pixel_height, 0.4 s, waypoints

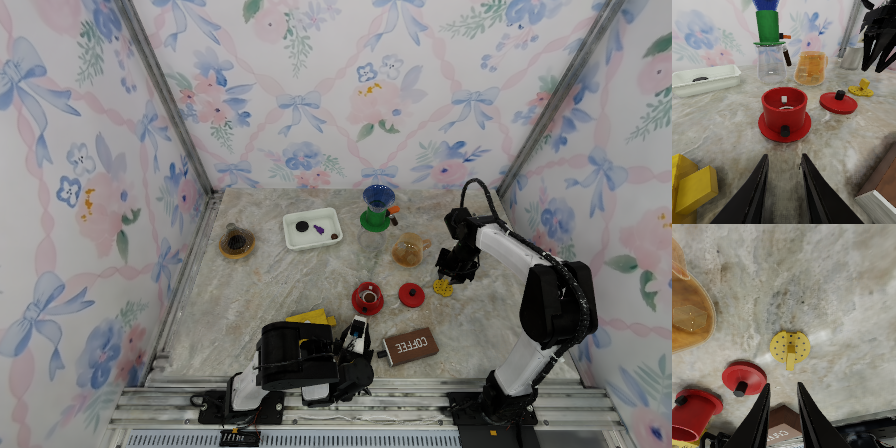R 333 806 442, -6 100 -1, 89 5 -45, 28. L 73 842 313, 30 23 93, 95 0 -30, 33. Camera 879, 1 78 63, 100 -1 0

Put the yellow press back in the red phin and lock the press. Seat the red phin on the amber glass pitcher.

R450277076501506494499 L360326036500500501501
